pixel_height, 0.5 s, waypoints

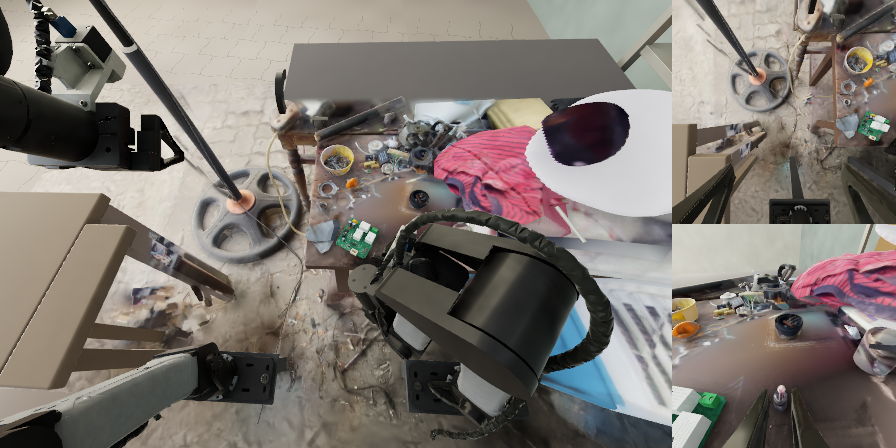R 130 533 224, 36 22 90, 93 0 -37, 21. L -274 251 239, 1 87 49, 100 1 -5, 93. Camera 559, -3 89 45, 100 4 0

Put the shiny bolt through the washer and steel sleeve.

R400246042501501502501 L143154308
